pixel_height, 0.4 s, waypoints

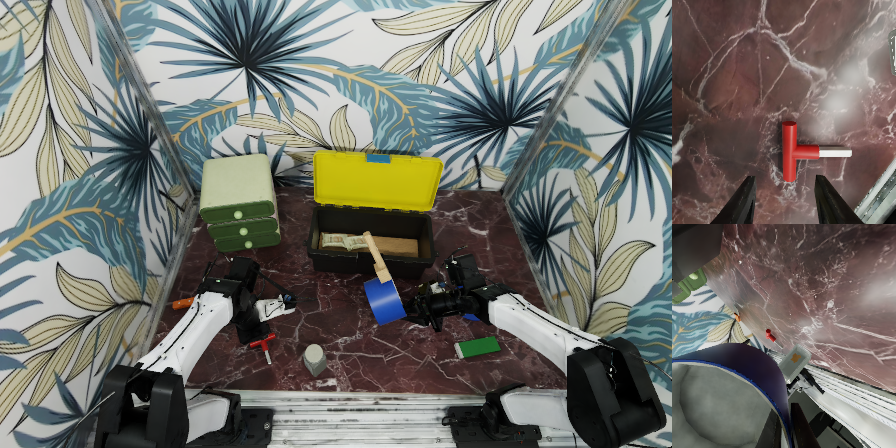R 167 781 328, -83 55 4, 42 67 -61, 5. L -184 828 306, 14 99 7, 41 1 -91, 41. Camera 904, 1 79 61, 100 -1 0

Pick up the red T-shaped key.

R401314123500500500495 L270337013499501498499
